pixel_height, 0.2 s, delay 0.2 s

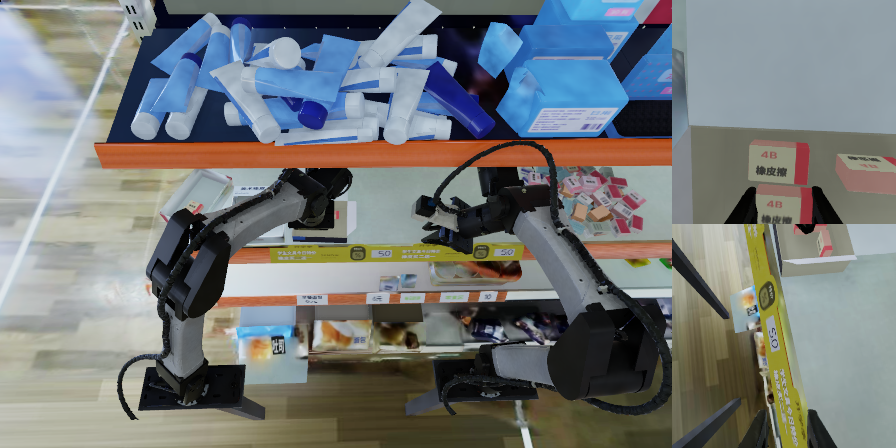R 205 715 384, -60 78 18, 17 -9 98, 27. L -47 802 466, -5 94 35, 100 4 2, 35. Camera 824, 1 87 49, 100 -1 0

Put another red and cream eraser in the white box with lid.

R428234109500500500501 L312218028502498501477
